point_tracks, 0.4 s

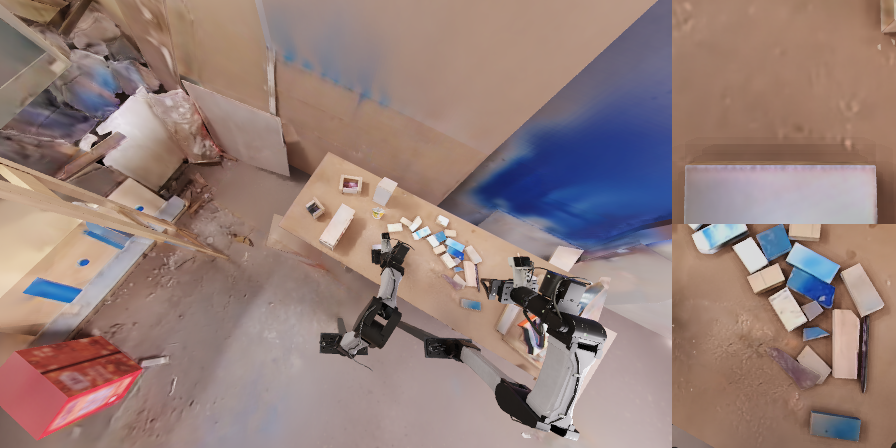R 550 195 714, 1 -17 99, 100 2 -1, 92. L 224 134 1036, -4 -20 98, 100 -6 2, 77. Camera 1058, 1 -31 -95
0: (529.5, 300.0, 0.595)
1: (481.3, 280.9, 0.714)
2: (514.5, 281.8, 0.713)
10: (388.3, 260.2, 0.919)
11: (391.3, 250.6, 1.037)
12: (371.7, 251.8, 1.035)

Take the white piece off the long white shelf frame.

10: (388.5, 261.9, 0.922)
11: (387.3, 252.8, 1.041)
12: (375.9, 253.4, 1.039)
